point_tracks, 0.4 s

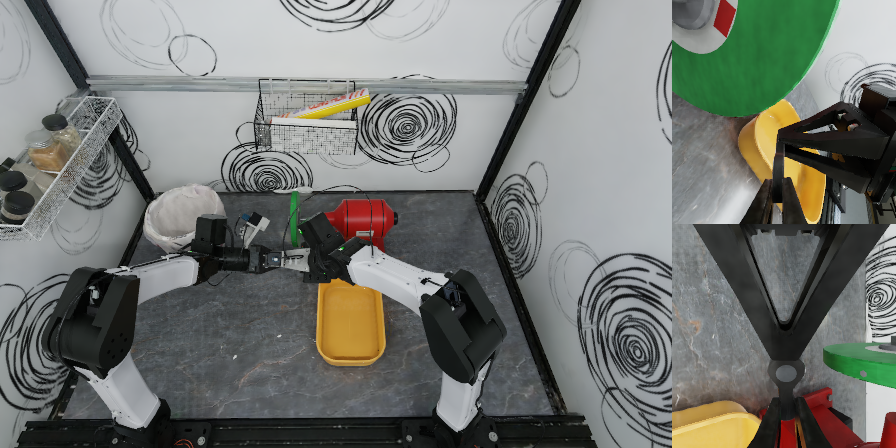R -77 92 881, -42 12 90, 2 -99 14, 12. L -132 91 871, 92 8 38, 39 -13 -91, 8. Camera 883, 1 -64 -76
0: (323.9, 259.8, 0.773)
1: (305.0, 267.5, 0.879)
2: (305.4, 254.7, 0.883)
10: (232.0, 259.0, 0.825)
11: (283.8, 260.9, 0.858)
12: (281.0, 261.3, 0.883)

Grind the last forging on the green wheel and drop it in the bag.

0: (323.4, 251.6, 0.795)
1: (305.6, 259.6, 0.901)
2: (306.2, 251.8, 0.905)
10: (235.0, 253.5, 0.851)
11: (284.9, 255.5, 0.885)
12: (283.1, 256.3, 0.903)
